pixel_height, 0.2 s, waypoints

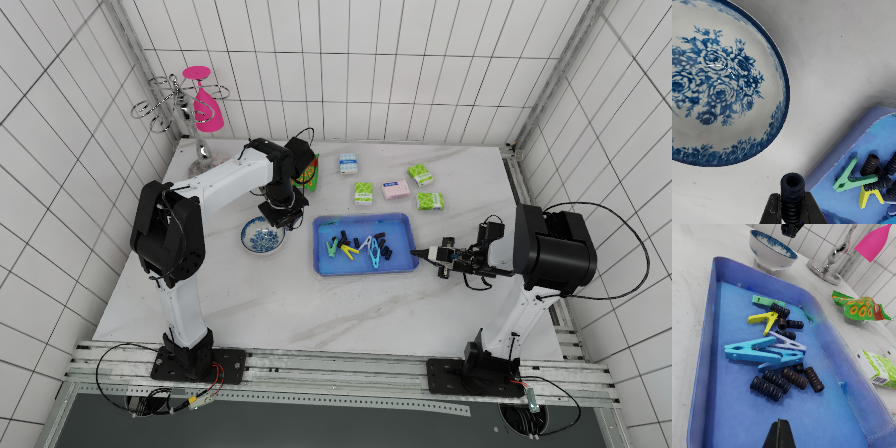R 198 782 452, -93 18 30, 19 -46 87, 0. L -124 723 503, 2 100 5, 80 -5 59, 12. Camera 833, -1 82 57, 100 1 0

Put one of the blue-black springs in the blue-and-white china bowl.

R415256040497501495500 L265225090501509500497
